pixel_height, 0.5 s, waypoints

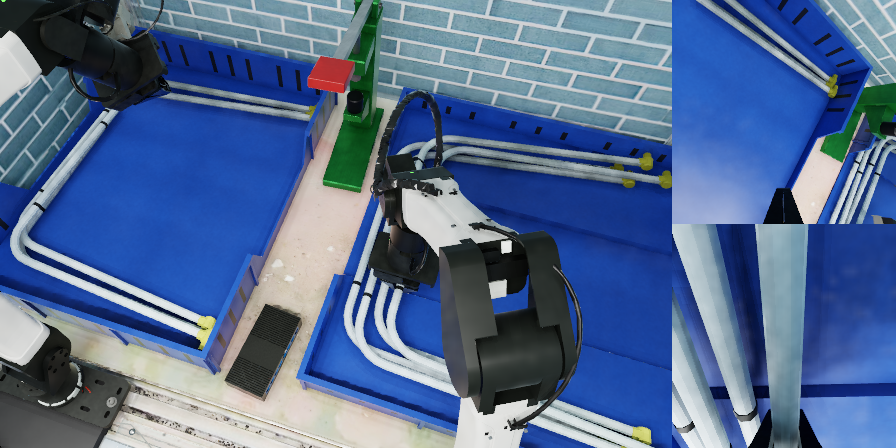R 95 762 352, -1 100 -5, 94 -1 -33, 13. L -266 538 574, 25 83 50, 88 -42 25, 0. Camera 800, -1 85 52, 100 1 0

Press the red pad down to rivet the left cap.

R400271091502496499487 L190072306510480477500
